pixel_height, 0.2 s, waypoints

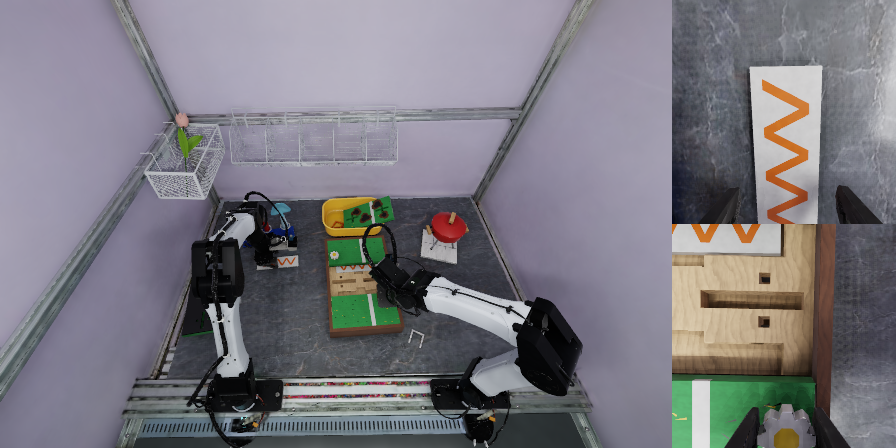R 160 797 375, -3 91 42, 100 0 8, 30. L -224 844 538, 25 97 6, 9 4 -100, 59. Camera 877, -1 77 64, 100 1 0

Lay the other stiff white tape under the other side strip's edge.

R389295080500501500497 L276261016496498499501
